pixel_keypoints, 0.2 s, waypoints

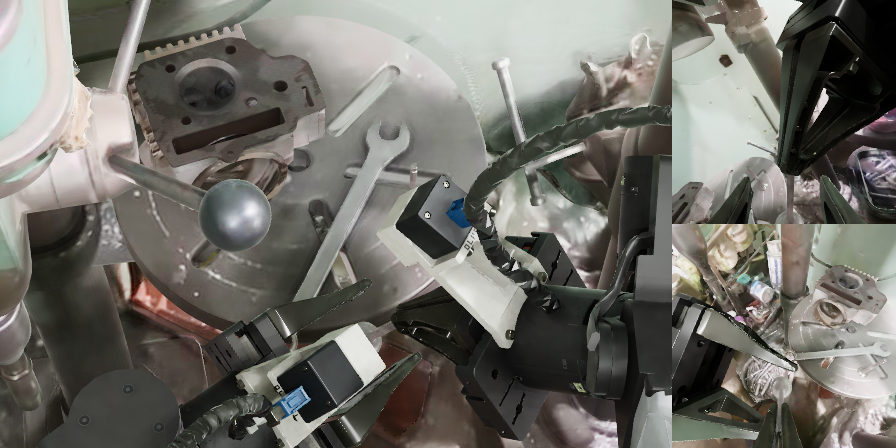R 46 57 843, -73 -5 68, 48 -75 46, 4. L 25 64 862, 79 -52 33, 56 83 -3, 50. Camera 1386, -1 -52 -86

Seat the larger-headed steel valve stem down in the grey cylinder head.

R749676500571663501585624499 L387824502577719502516585501
